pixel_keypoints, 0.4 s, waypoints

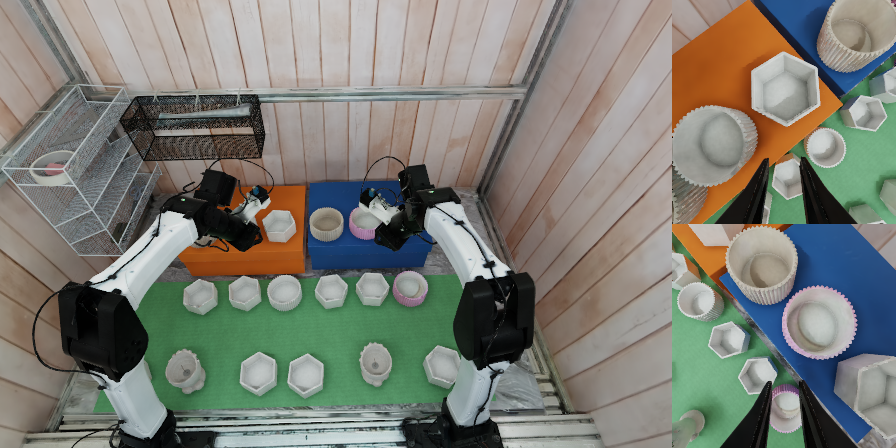R 114 32 889, -38 30 88, 62 -62 48, 30. L -208 31 893, 32 23 92, 79 48 -39, 29. Camera 885, -1 -64 -77

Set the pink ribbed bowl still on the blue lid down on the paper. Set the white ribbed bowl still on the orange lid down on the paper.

R555469519524505510536485517 L375475516411509506399491514
